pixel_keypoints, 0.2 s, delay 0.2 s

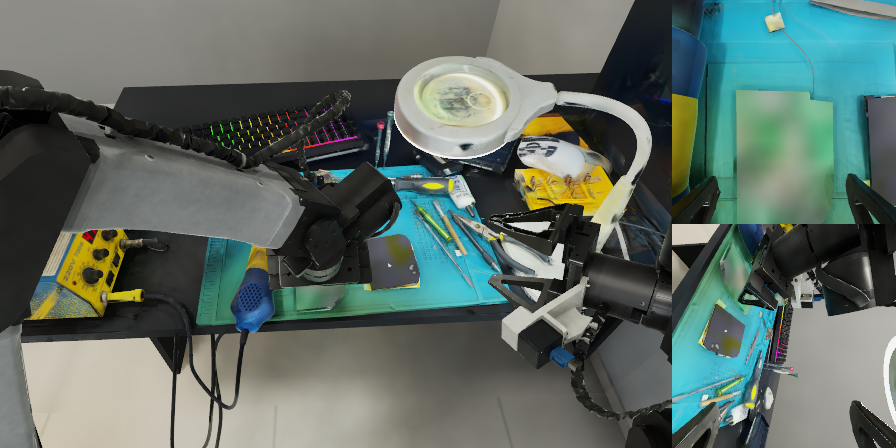R 186 34 499, -78 -25 58, -22 -76 -62, 92. L -25 65 640, -3 24 97, 100 -7 5, 92. Camera 551, 0 -67 -74

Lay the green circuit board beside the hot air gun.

R784596500662595503664486497 L425484370501537357421502423
